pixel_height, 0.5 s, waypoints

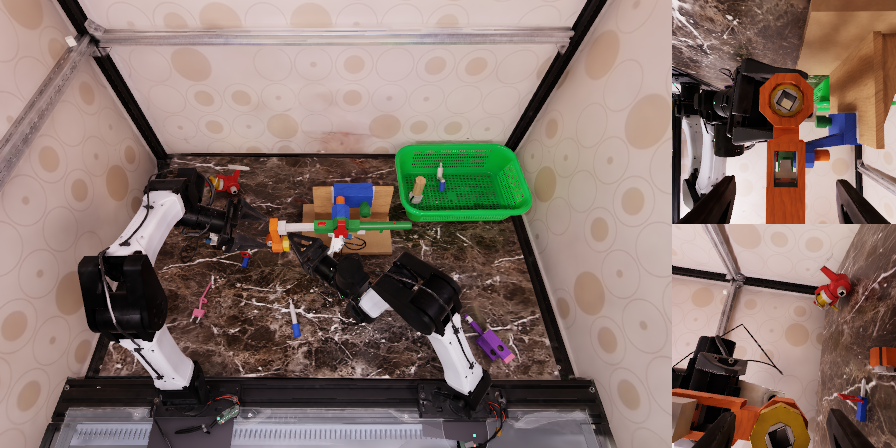R -104 786 438, -77 -9 64, 0 99 14, 58. L -181 722 432, 87 48 3, -2 -2 100, 64. Camera 912, 0 85 53, 100 0 0

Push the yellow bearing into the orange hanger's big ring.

R291245124505497500499 L260231190500500500501
